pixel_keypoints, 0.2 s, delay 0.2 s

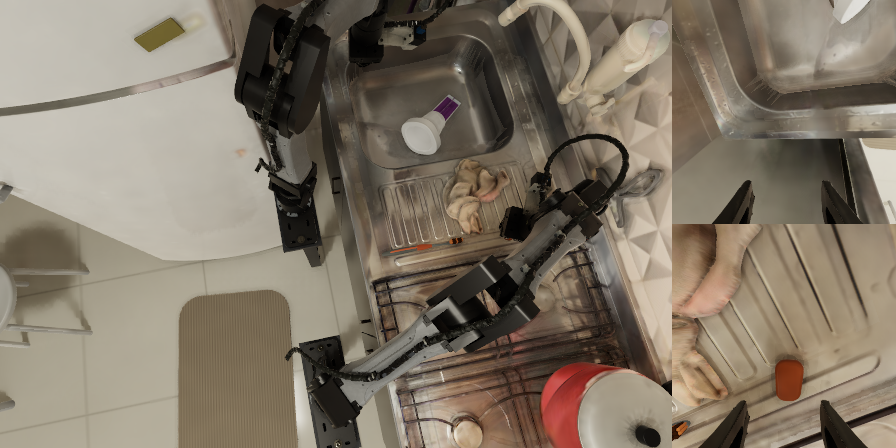R 396 12 887, 4 6 100, 96 26 -5, 52. L 56 -362 838, -2 0 100, 1 100 0, 49. Camera 940, 0 -24 -97

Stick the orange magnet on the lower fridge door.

R696510540659508535687518534 L532200500526268500526219500
